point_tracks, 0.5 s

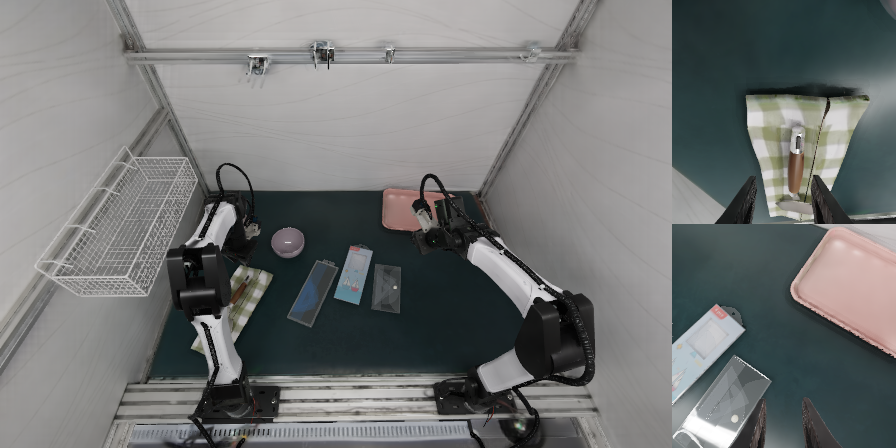R 248 44 887, -26 6 96, 90 -33 27, 25. L -298 118 921, -9 70 71, 94 29 -18, 38. Camera 886, 0 -63 -77
0: (441.3, 237.8, 0.771)
1: (411.1, 241.1, 0.881)
2: (423.4, 235.9, 0.893)
10: (235.6, 236.1, 0.836)
11: (249.9, 264.4, 0.916)
12: (233.6, 258.5, 0.926)

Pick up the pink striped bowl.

0: (441.3, 237.8, 0.771)
1: (411.0, 241.1, 0.881)
2: (423.5, 235.9, 0.893)
10: (232.5, 221.0, 0.855)
11: (250.4, 241.4, 0.958)
12: (233.9, 235.9, 0.964)
